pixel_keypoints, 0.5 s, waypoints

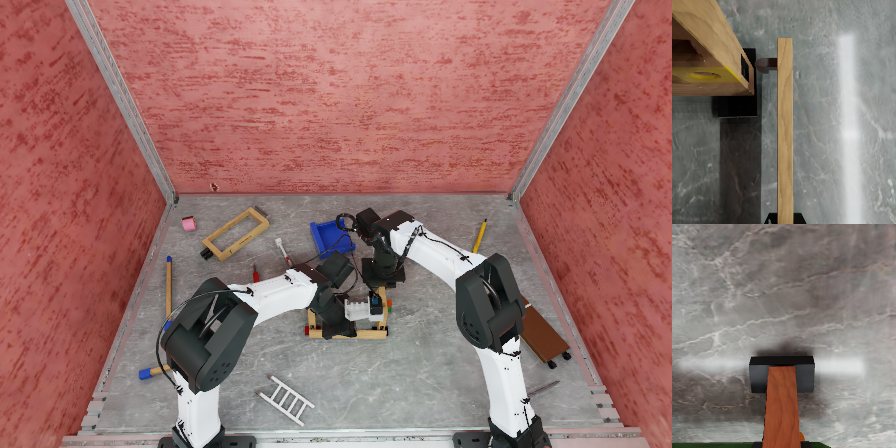R 112 164 929, -2 63 77, 100 0 3, 16. L 39 264 868, 48 65 59, -1 67 -74, 6. Camera 885, 1 -64 -77

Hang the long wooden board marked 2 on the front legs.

R548558501539595501547595501 L492621508516663512516653505
